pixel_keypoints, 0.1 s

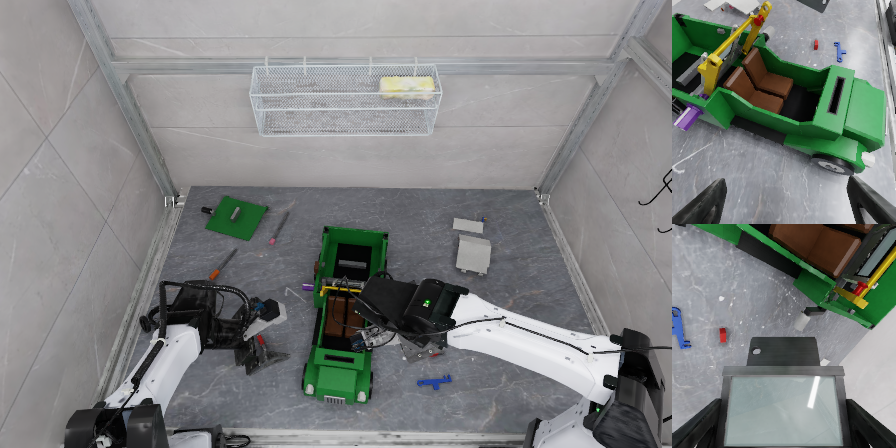R 145 185 770, 14 14 98, -36 -91 19, 86. L -117 232 812, 79 19 58, 26 75 -61, 89. Camera 899, 0 -63 -78

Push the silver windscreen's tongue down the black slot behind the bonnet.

R562657495570669499551627492 L389664500449707498440630502
